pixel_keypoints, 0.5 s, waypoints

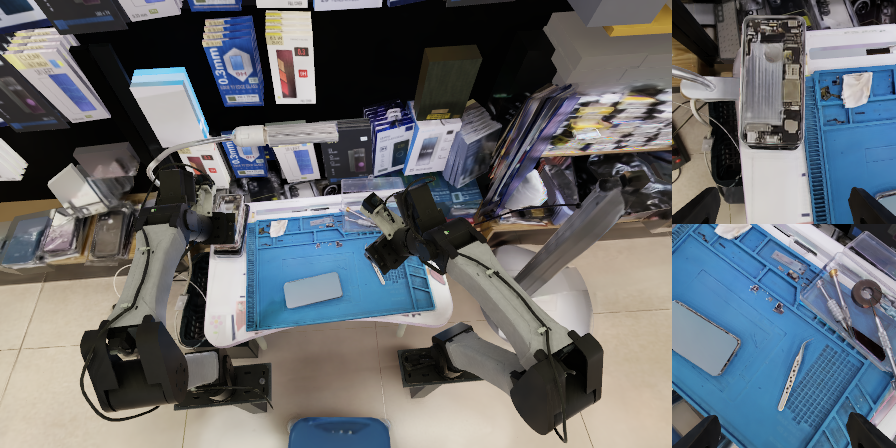R 100 43 846, -38 8 92, 71 -61 35, 81. L -277 15 883, 6 7 100, 100 -2 -6, 82. Camera 920, -2 -51 -86

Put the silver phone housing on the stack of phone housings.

R575525500528552499561507501 L356511488402516489356517490
